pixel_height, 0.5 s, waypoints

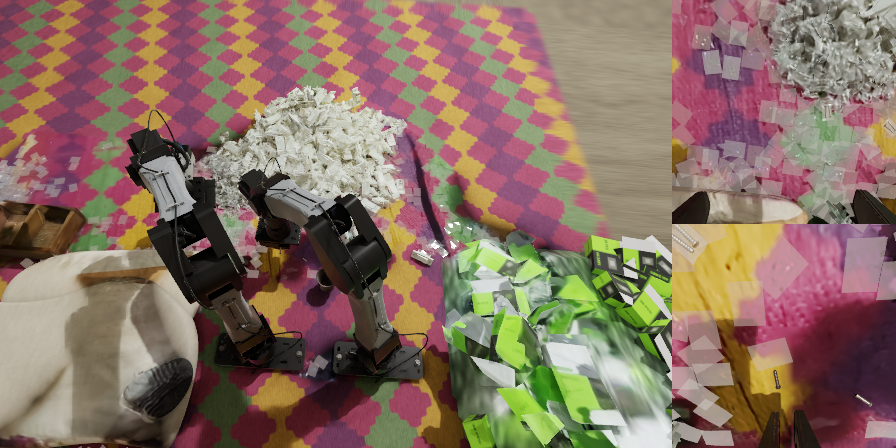R -118 863 442, -2 100 4, 100 3 -9, 11. L -325 776 511, -2 95 31, 99 -2 10, 88. Camera 907, 2 86 51, 100 -2 0

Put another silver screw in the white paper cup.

R279245034499499500499 L194203131500500500499
